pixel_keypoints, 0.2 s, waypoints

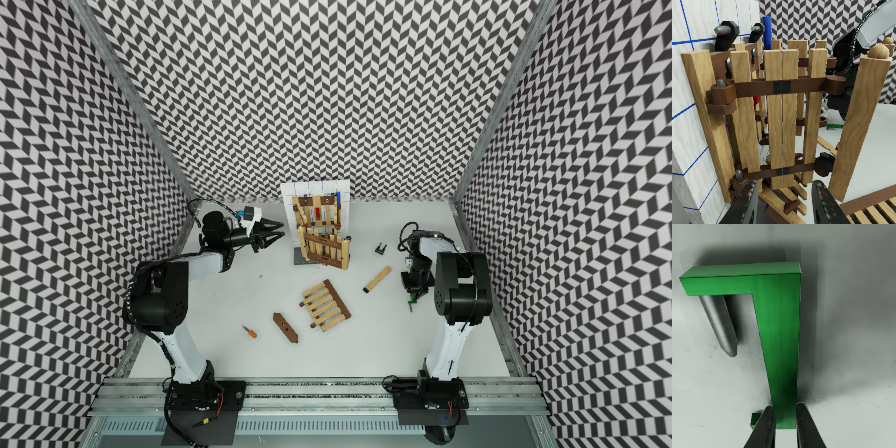R 265 245 924, 3 81 59, 100 -4 1, 12. L -173 17 850, 97 -18 13, 22 76 -61, 32. Camera 887, -1 -63 -77

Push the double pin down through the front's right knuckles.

R583570498574607498580608498 L405519497445516502443501494
